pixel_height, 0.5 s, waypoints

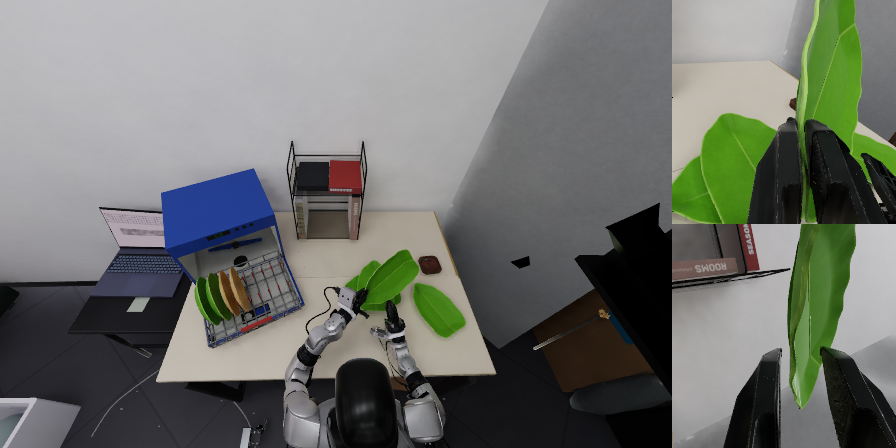R 201 894 400, -23 -56 80, 14 -83 -54, 23. L 110 829 415, 64 7 77, 76 -25 -60, 5. Camera 1051, 1 76 65, 100 -1 0

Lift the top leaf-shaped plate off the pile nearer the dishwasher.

R386304126468463462501 L336282216501450520495
